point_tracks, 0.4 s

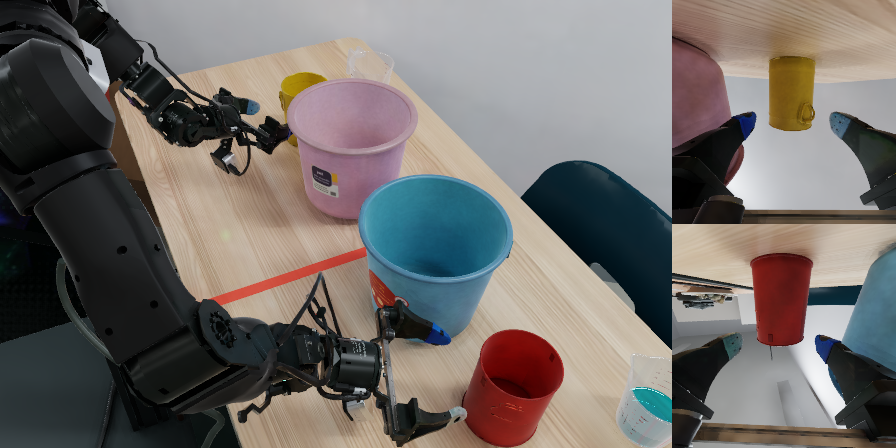R 140 181 743, 96 15 23, -6 -71 70, 93. L -114 -195 1148, 67 -17 72, -70 -48 53, 93. Camera 746, 0 -71 -70
0: (357.5, 365.7, 0.715)
1: (462.4, 419.6, 0.704)
2: (444.6, 335.9, 0.782)
10: (222.1, 121.9, 1.061)
11: (255.0, 106.6, 1.178)
12: (294.4, 130.7, 1.118)

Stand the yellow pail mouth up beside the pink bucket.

0: (321.3, 355.0, 0.693)
1: (429.1, 409.8, 0.684)
2: (413.5, 323.0, 0.761)
10: (198.3, 116.9, 1.025)
11: (237.4, 102.2, 1.140)
12: (275.7, 125.2, 1.075)
